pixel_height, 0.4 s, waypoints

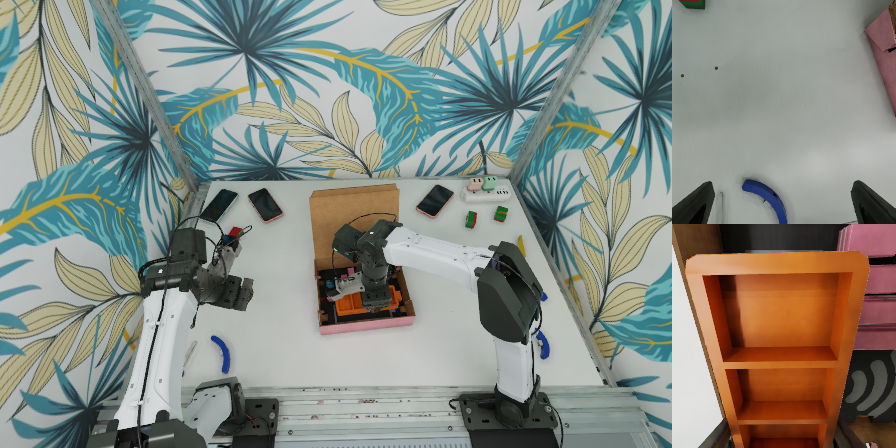R 78 772 374, 2 100 -2, -12 2 99, 57. L -253 687 356, 10 91 41, 97 0 -23, 91. Camera 859, -1 78 62, 100 2 0

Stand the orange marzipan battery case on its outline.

R369297087502503502493 L231290171500500501499
